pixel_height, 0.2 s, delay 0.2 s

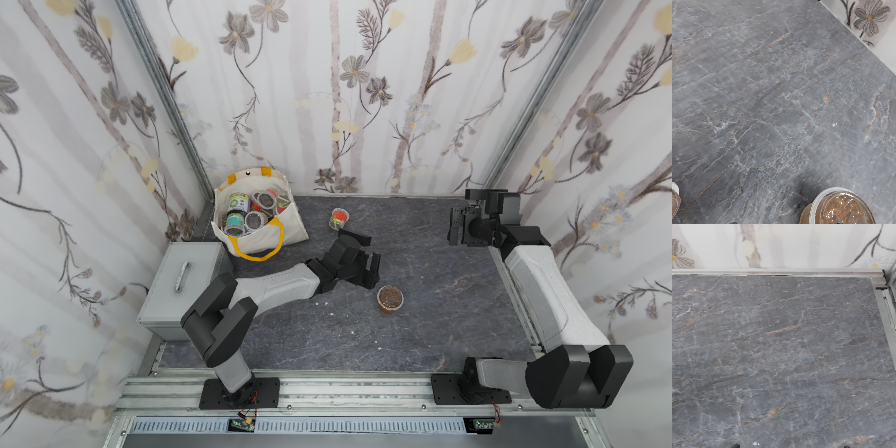R 373 649 495, 1 67 74, 100 -1 0, 74. L 106 766 439, 63 57 53, 76 -31 -57, 73. Camera 882, 1 77 64, 100 -2 0

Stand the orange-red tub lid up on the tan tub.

R463238233 L360259150484463504501
